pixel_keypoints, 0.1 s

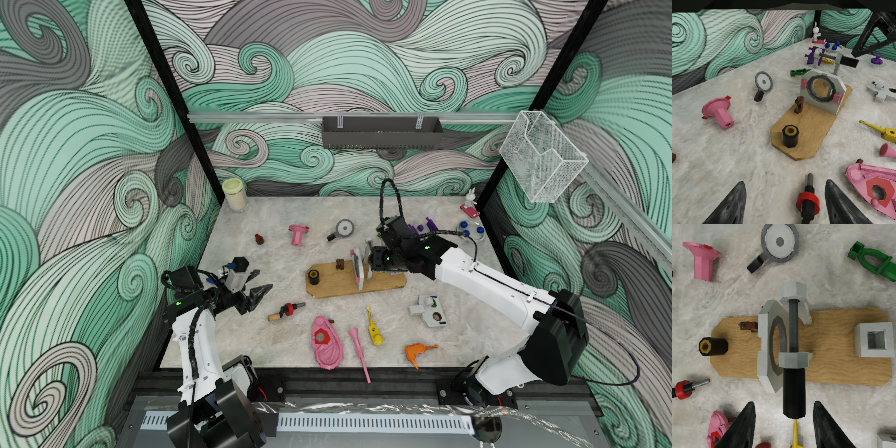R 120 107 804, -30 16 94, 95 7 29, 41. L -201 153 743, 68 -26 69, 69 54 -48, 59. Camera 861, 0 -65 -76

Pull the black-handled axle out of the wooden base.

R560555522531559519550560518 L384613500436600497418569502
